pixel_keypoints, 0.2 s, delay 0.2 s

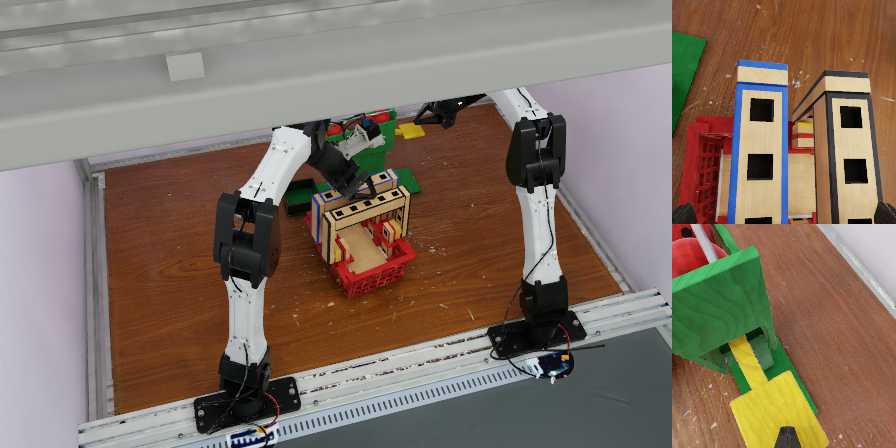R 195 -246 1524, -70 35 63, 25 -71 66, 0. L 50 -85 1324, 62 37 69, 45 55 -70, 89. Camera 1164, 1 -67 -74

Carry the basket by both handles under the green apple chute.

R623310500 L487405499539466491513427498
